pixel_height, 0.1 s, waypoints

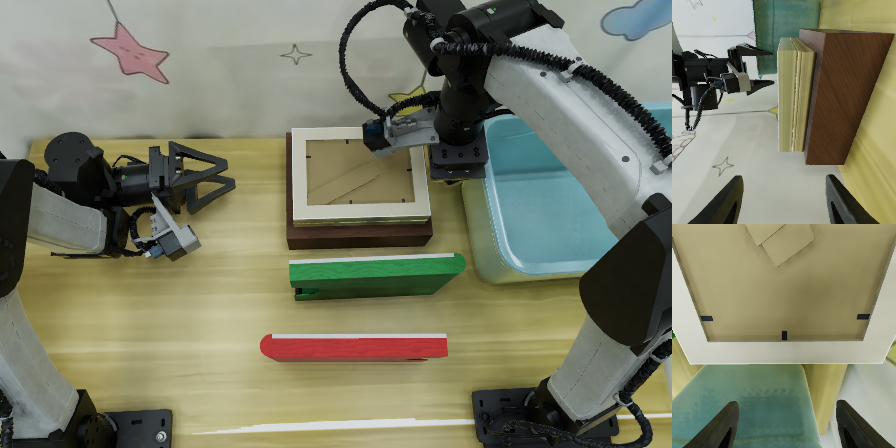R 172 589 297, 9 100 -1, -3 1 100, 70. L -141 627 283, 99 1 14, -1 100 -1, 60. Camera 721, 3 95 32, 100 -3 0

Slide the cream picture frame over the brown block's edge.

R441168102500500501501 L222176094500500500499
